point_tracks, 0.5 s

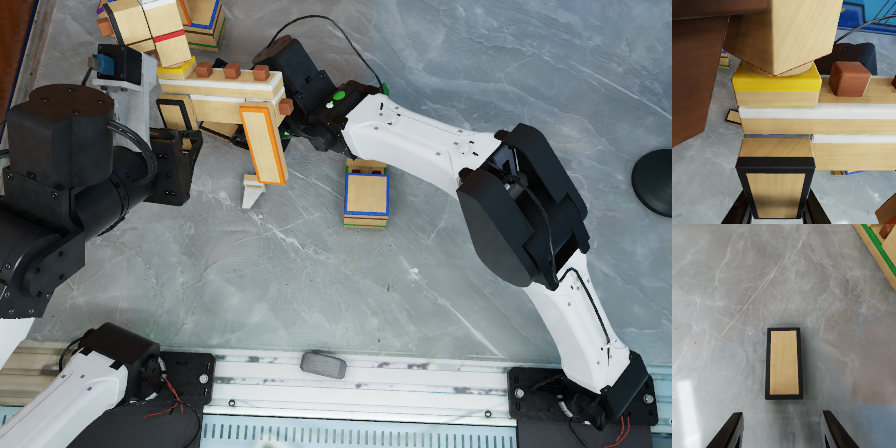R -140 -149 831, -66 -4 75, 39 -87 30, 48. L -171 -93 594, 28 -47 83, 96 13 -25, 32. Camera 792, 1 -32 -95
0: (291.4, 118.2, 0.741)
1: (234.5, 145.0, 0.821)
2: (254.2, 108.6, 0.841)
10: (110.4, 184.2, 0.494)
11: (200.8, 141.3, 0.587)
12: (159.0, 136.9, 0.600)

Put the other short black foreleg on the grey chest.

0: (285.9, 119.8, 0.754)
1: (230.7, 146.4, 0.835)
2: (250.5, 110.2, 0.855)
10: (110.3, 184.4, 0.494)
11: (187.8, 140.0, 0.591)
12: (171.6, 138.2, 0.596)
